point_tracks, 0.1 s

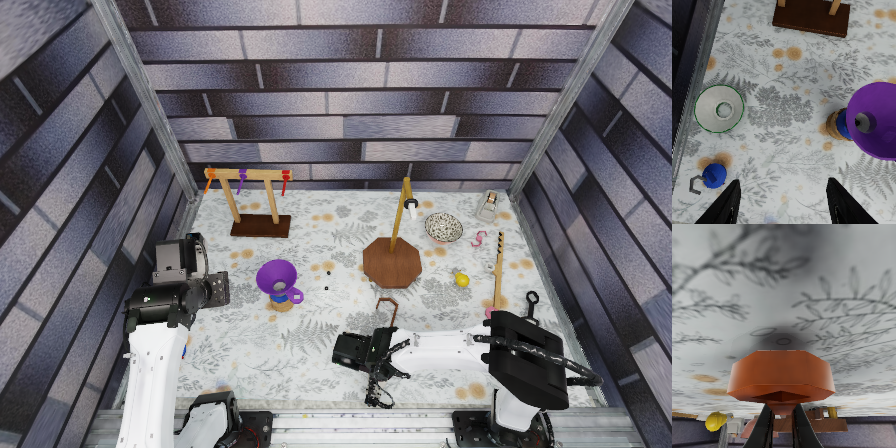R 123 315 854, 18 18 97, -94 -26 23, 14. L -275 139 742, -8 8 99, 99 -10 9, 61. Camera 893, 0 -63 -78
0: (382.6, 359.0, 0.738)
1: (391.6, 351.6, 0.850)
2: (378.4, 346.8, 0.858)
10: (191.6, 294.4, 0.623)
11: (229.2, 285.1, 0.746)
12: (191.6, 289.5, 0.739)

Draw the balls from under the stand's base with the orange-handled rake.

0: (383.1, 350.4, 0.761)
1: (389.4, 342.9, 0.875)
2: (381.9, 340.1, 0.880)
10: (191.7, 294.4, 0.623)
11: (229.5, 285.1, 0.746)
12: (191.5, 289.6, 0.739)
